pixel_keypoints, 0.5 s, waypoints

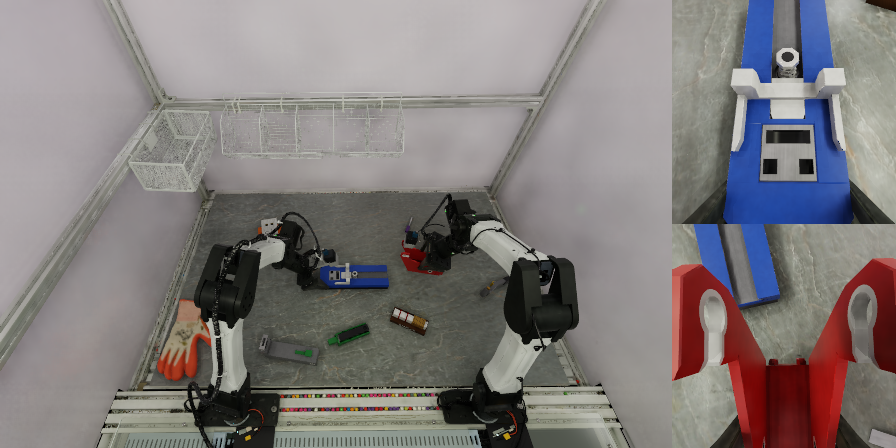R 263 112 930, -44 44 78, 21 -80 56, 49. L -34 168 968, 71 44 55, 0 78 -63, 72. Camera 881, -1 -63 -78

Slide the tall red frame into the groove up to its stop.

R602541512575575510574564486 L460557500489589513490568487
